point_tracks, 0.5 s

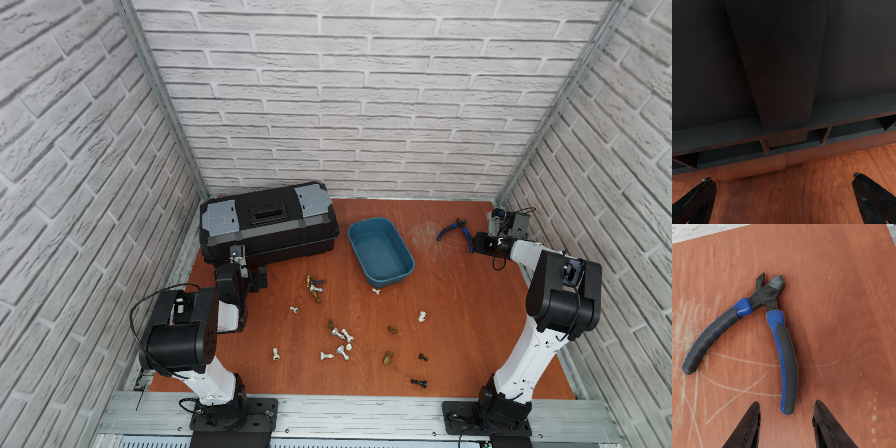R 477 63 1023, -4 -2 100, 97 22 4, 37. L -278 136 944, -11 -38 92, 99 -5 10, 94. Camera 880, 1 -63 -77
0: (498.8, 246.3, 0.903)
1: (470.2, 240.9, 1.022)
2: (486.6, 244.7, 1.024)
10: (239.1, 290.5, 0.834)
11: (264.8, 266.8, 0.950)
12: (227.2, 269.0, 0.939)

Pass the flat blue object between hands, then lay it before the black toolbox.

0: (498.7, 244.5, 0.906)
1: (470.1, 238.7, 1.024)
2: (486.0, 242.4, 1.027)
10: (239.1, 290.5, 0.834)
11: (264.8, 266.8, 0.950)
12: (227.2, 269.0, 0.938)
